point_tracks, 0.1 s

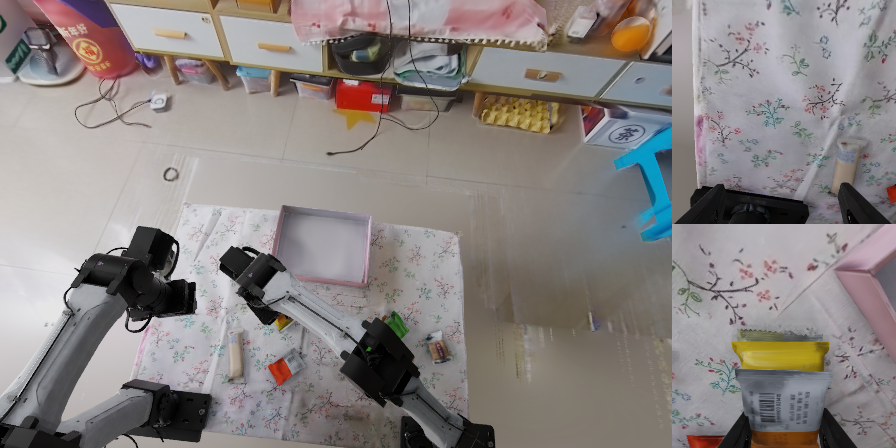R -133 191 860, -1 41 91, 73 -62 29, 45. L -343 179 787, -2 42 91, 99 -11 7, 75. Camera 920, 2 -41 -91
0: (271.7, 293.8, 0.750)
1: (268.4, 315.3, 0.850)
2: (289.9, 296.6, 0.869)
10: (151.1, 293.9, 0.678)
11: (198.3, 304.7, 0.790)
12: (152.9, 310.3, 0.784)

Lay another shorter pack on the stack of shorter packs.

0: (272.0, 294.1, 0.752)
1: (269.2, 315.2, 0.852)
2: (290.1, 296.9, 0.870)
10: (151.0, 293.8, 0.678)
11: (198.5, 304.7, 0.790)
12: (152.6, 310.3, 0.784)
